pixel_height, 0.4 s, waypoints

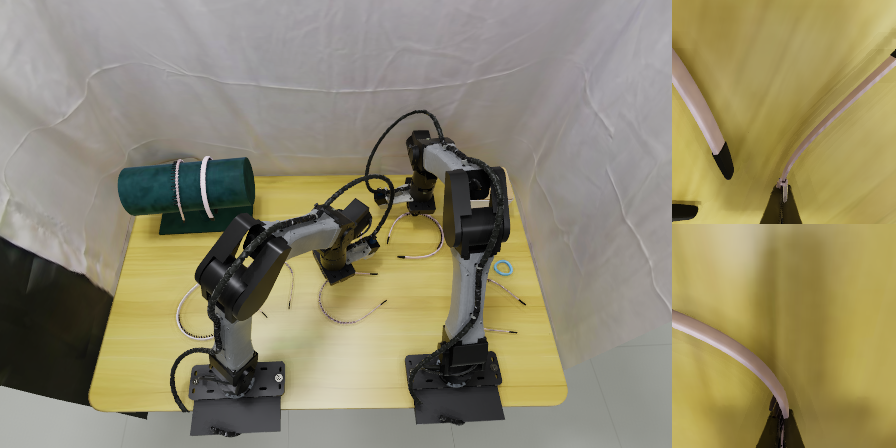R 209 912 575, 2 100 0, -1 0 100, 5. L -7 912 394, 1 100 0, 45 0 -90, 2. Camera 925, 0 86 51, 100 0 0

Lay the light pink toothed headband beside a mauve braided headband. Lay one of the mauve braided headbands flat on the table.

R417205049498500500495 L332271048499499502498
